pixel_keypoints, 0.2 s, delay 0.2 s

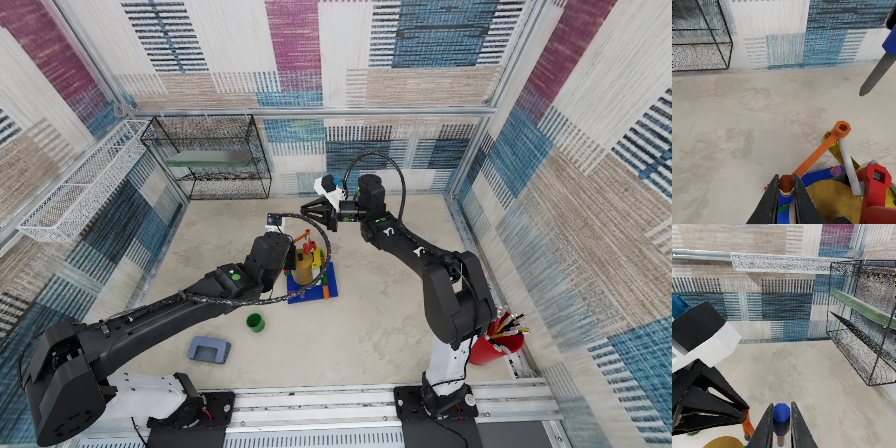R -83 -37 681, -100 -2 10, 8 -78 62, 11. L -143 55 712, 9 -35 93, 100 5 -8, 10. Camera 794, -1 -62 -78

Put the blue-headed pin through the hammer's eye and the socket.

R514481500468484505470475495 L438563503453531505445531502
